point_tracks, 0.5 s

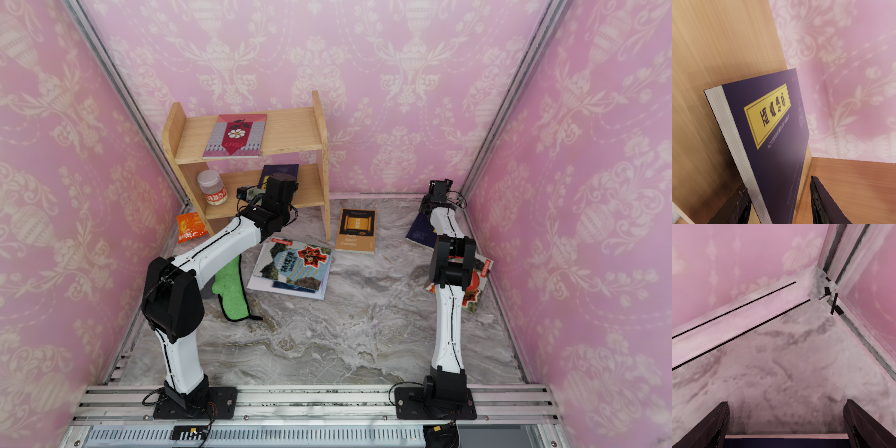R 408 -60 1161, 40 -6 91, 86 37 -35, 77. L -173 -104 898, -15 -45 88, 22 -89 -41, 43. Camera 885, 0 -64 -77
0: (435.8, 209.4, 1.051)
1: (426.7, 204.6, 1.178)
2: (450.7, 213.2, 1.144)
10: (279.0, 205.3, 0.792)
11: (281.2, 180.4, 0.885)
12: (278.4, 199.5, 0.911)

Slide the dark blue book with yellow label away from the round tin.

0: (435.0, 209.3, 1.057)
1: (425.9, 203.7, 1.183)
2: (449.9, 212.2, 1.149)
10: (279.5, 215.5, 0.765)
11: (281.3, 190.5, 0.862)
12: (277.6, 210.2, 0.884)
